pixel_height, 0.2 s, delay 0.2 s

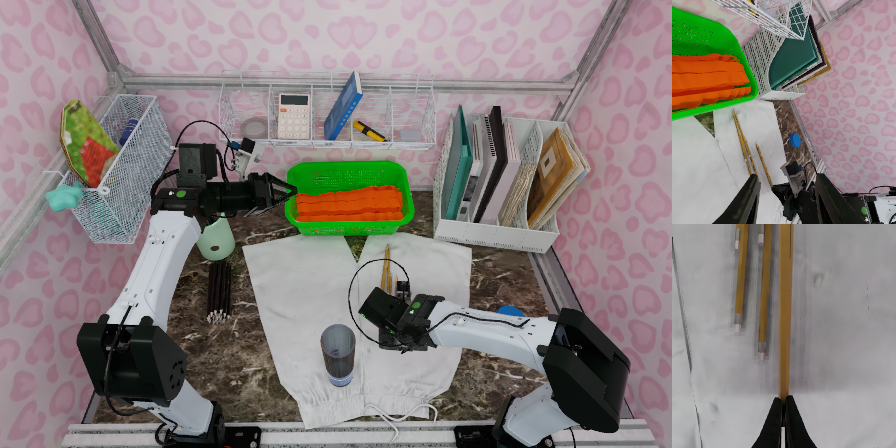R 142 825 344, 5 94 34, 100 -2 -8, 5. L -101 532 525, 86 34 39, 49 -77 -41, 42. Camera 876, -1 77 64, 100 1 0

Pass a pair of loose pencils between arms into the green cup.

R398331064503501502496 L289194343500500500499
